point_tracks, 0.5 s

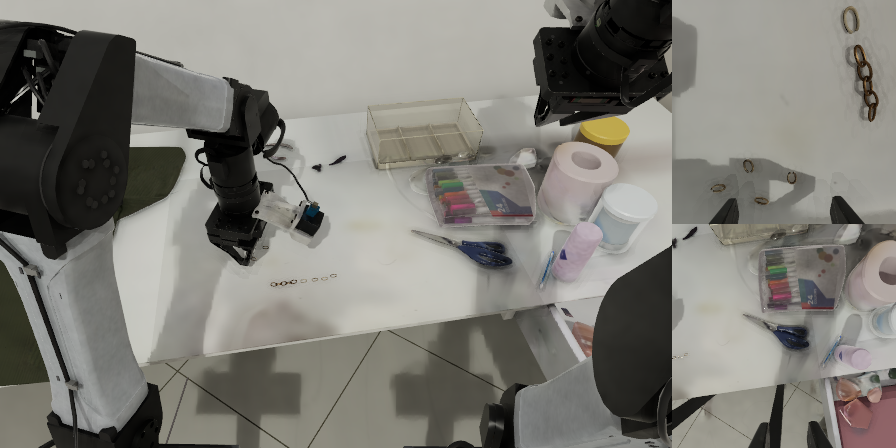R 222 -111 464, -2 30 95, 100 1 2, 23. L -132 32 698, 0 68 74, -23 72 -66, 55. Camera 560, -1 -68 -73
0: (628.8, 32.0, 0.350)
1: (533.6, 114.6, 0.464)
2: (575.9, 115.0, 0.465)
10: (237.1, 187.2, 0.609)
11: (240.7, 264.1, 0.673)
12: (258.0, 227.4, 0.722)

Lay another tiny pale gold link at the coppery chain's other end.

0: (628.9, 31.0, 0.350)
1: (533.4, 113.0, 0.465)
2: (576.7, 113.3, 0.465)
10: (237.1, 188.9, 0.608)
11: (239.8, 266.5, 0.670)
12: (257.5, 230.2, 0.720)
